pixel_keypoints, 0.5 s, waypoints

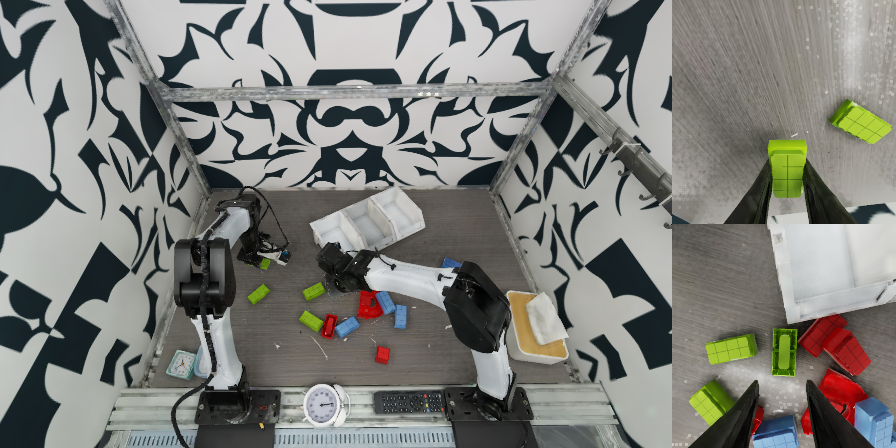R 13 180 888, -14 28 95, 96 -20 20, 46. L -242 118 959, 0 60 80, -25 77 -58, 31. Camera 884, -1 -61 -79

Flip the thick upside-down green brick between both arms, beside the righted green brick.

R508592554493599551512592546 L419535532425572532429557524
